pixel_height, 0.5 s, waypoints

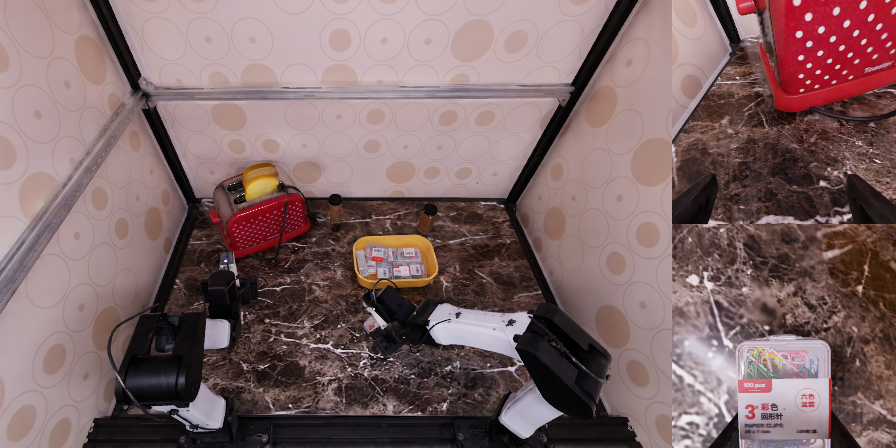R 130 864 349, -19 94 28, 81 -1 59, 49. L -287 820 496, -23 47 85, 97 14 18, 94. Camera 895, 0 76 65, 100 0 0

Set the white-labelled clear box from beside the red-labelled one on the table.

R383338018502501501489 L231278076
